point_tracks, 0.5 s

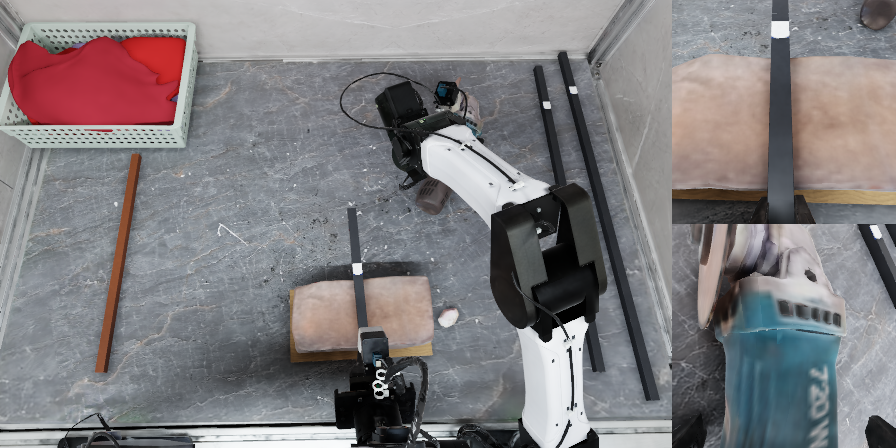R 210 -130 843, 54 -13 83, 84 22 -50, 93. L 44 194 662, -7 -51 86, 100 -7 4, 14. Camera 781, 0 -37 -93
0: (426.2, 152.8, 0.743)
1: (421.9, 148.8, 0.872)
2: (481.2, 157.5, 0.815)
10: (379.4, 433.5, 0.559)
11: (378.2, 357.7, 0.663)
12: (354.7, 359.7, 0.661)

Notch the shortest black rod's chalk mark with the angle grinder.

0: (425.8, 153.0, 0.745)
1: (420.1, 149.1, 0.874)
2: (480.0, 158.0, 0.818)
10: (379.5, 433.4, 0.559)
11: (373.4, 358.1, 0.663)
12: (359.6, 359.3, 0.662)
